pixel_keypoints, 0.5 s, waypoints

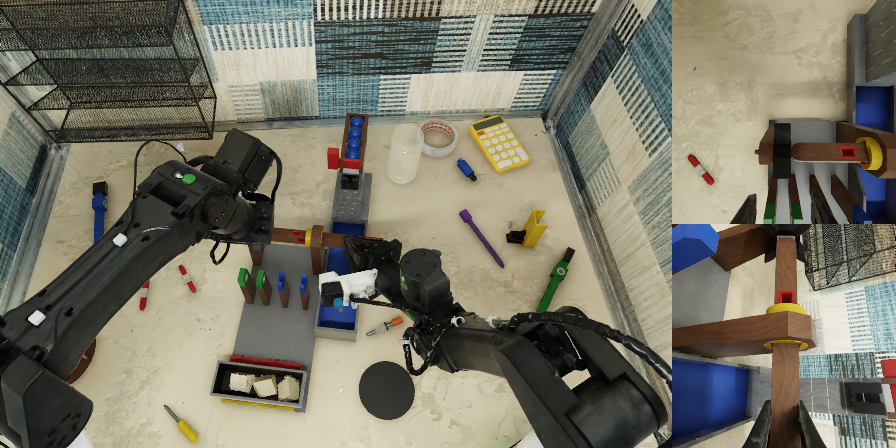R 26 36 801, -62 -51 60, 4 -78 -62, 18. L -138 5 750, 6 14 99, 99 9 -7, 38. Camera 827, -1 -49 -87

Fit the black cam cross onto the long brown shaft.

R560591500511537491512524505 L394490492433510493396504493
